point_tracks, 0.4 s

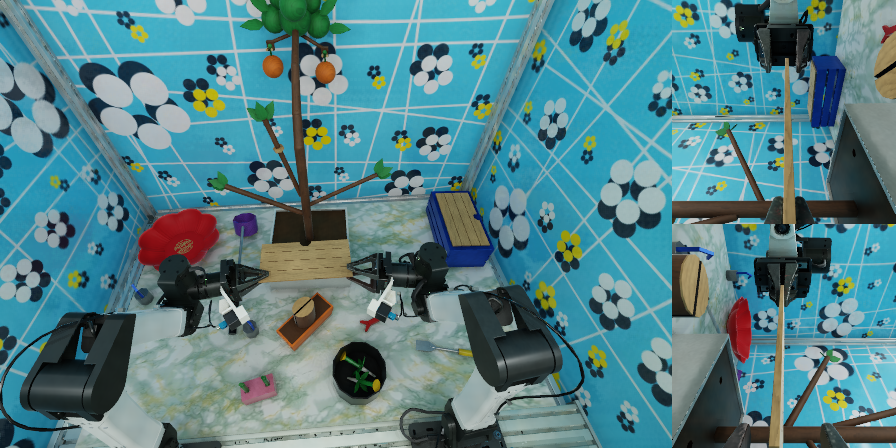R 37 113 738, -100 -6 5, 0 -64 -77, 38. L -171 123 738, 98 -16 14, 0 65 76, 5. Camera 839, -1 -65 -76
0: (402.5, 275.1, 0.732)
1: (351.2, 277.9, 0.761)
2: (352.1, 265.1, 0.716)
10: (211.9, 285.2, 0.721)
11: (265.0, 278.3, 0.747)
12: (263.2, 272.8, 0.728)

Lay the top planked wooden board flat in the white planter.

0: (429.0, 281.6, 0.717)
1: (375.6, 281.8, 0.759)
2: (379.5, 260.0, 0.713)
10: (211.5, 284.8, 0.718)
11: (264.5, 277.5, 0.742)
12: (263.0, 273.1, 0.727)
